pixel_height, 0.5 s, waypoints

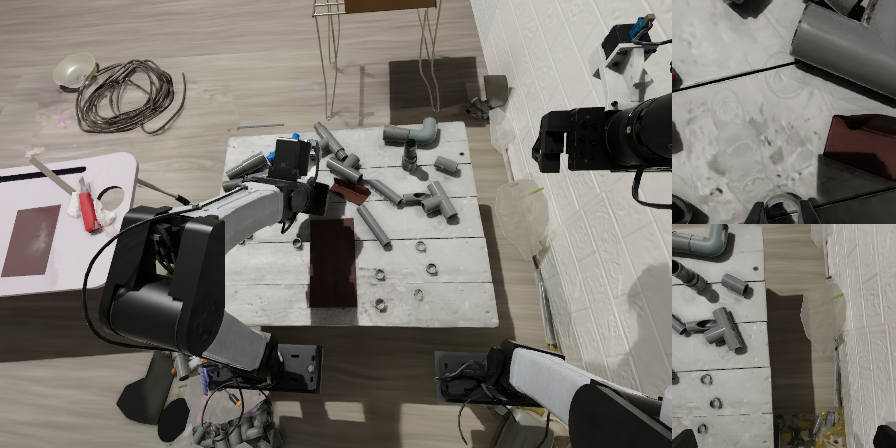R 267 395 260, 1 89 45, 100 1 -5, 95. L -126 675 366, 11 88 46, 97 0 -24, 20. Camera 700, -10 91 40, 99 11 0

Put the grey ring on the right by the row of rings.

R578151306 L368253071501563499497
